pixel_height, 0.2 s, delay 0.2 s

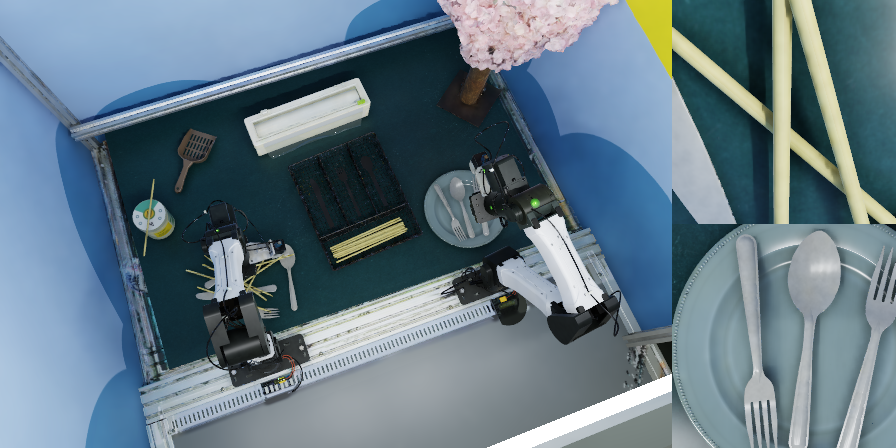R 339 1175 425, -12 92 37, 94 0 33, 22. L -236 1321 305, 2 100 1, 30 0 -95, 15. Camera 1364, 0 95 30, 100 0 0

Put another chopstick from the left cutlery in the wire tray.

R480202189500500500501 L246266040499500500499
